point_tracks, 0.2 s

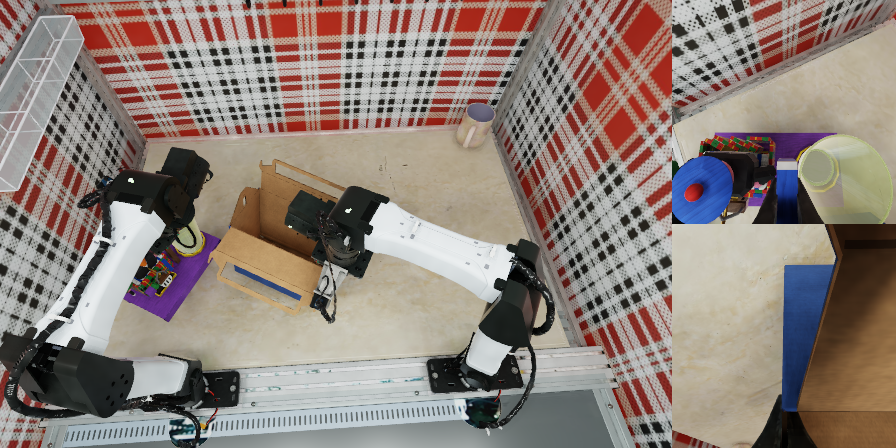R 12 80 745, -2 34 94, -91 -39 12, 2. L -361 12 712, -59 18 79, 41 -78 48, 12. Camera 874, 0 -52 -86
0: (344.3, 246.5, 0.632)
1: (346.6, 265.0, 0.744)
2: (336.7, 260.5, 0.746)
10: (165.8, 218.8, 0.618)
11: (157.5, 223.9, 0.720)
12: (146.9, 236.6, 0.704)

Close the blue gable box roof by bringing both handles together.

0: (345.2, 245.3, 0.641)
1: (351.2, 259.7, 0.755)
2: (342.3, 256.3, 0.758)
10: (165.9, 217.9, 0.618)
11: (154.9, 225.0, 0.716)
12: (148.3, 233.0, 0.707)
